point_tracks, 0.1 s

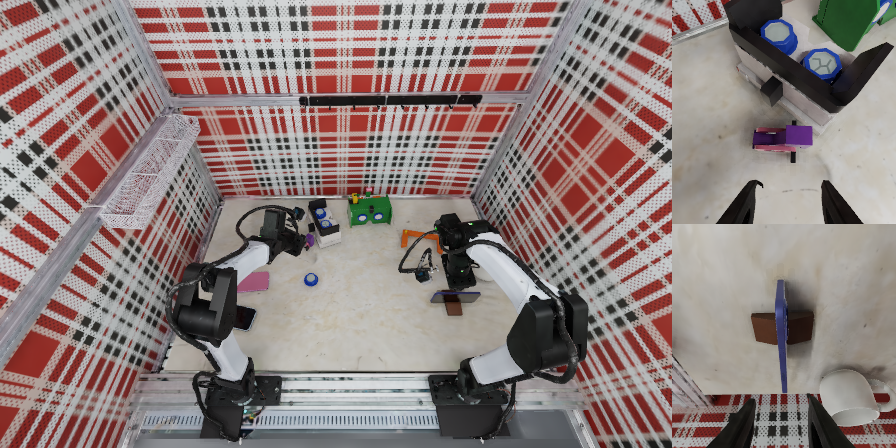R 359 174 811, 27 60 75, 1 -78 62, 34. L -130 52 960, 32 -3 95, 89 36 -29, 47. Camera 885, 0 -63 -77
0: (459.5, 262.7, 0.721)
1: (459.0, 291.1, 0.795)
2: (454.2, 274.4, 0.828)
10: (281.6, 242.1, 0.846)
11: (307.1, 242.5, 0.950)
12: (290.9, 235.3, 0.969)

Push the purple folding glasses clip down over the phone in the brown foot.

0: (459.8, 262.5, 0.719)
1: (458.9, 290.9, 0.794)
2: (454.0, 274.1, 0.827)
10: (283.6, 242.3, 0.850)
11: (309.5, 243.5, 0.952)
12: (293.6, 235.9, 0.973)
